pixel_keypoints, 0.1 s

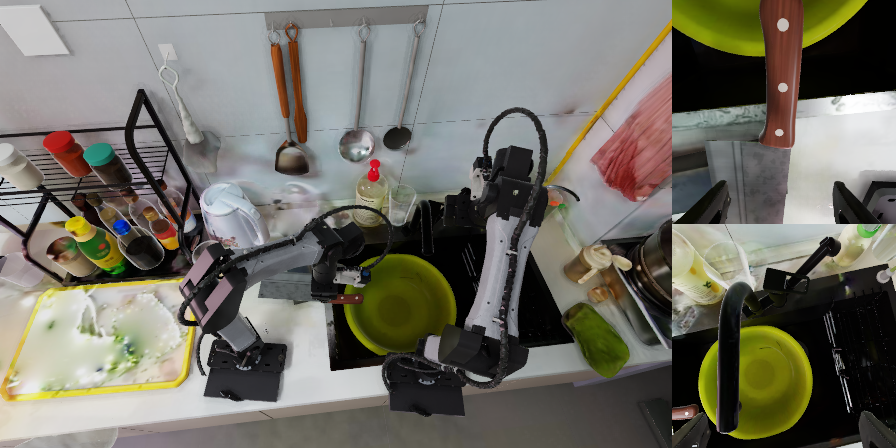R 298 -18 772, 4 8 100, 100 8 -5, 93. L -29 172 912, -2 57 82, 0 82 -57, 65. Camera 957, 1 -56 -83

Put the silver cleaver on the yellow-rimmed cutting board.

L491573530490621531493582524
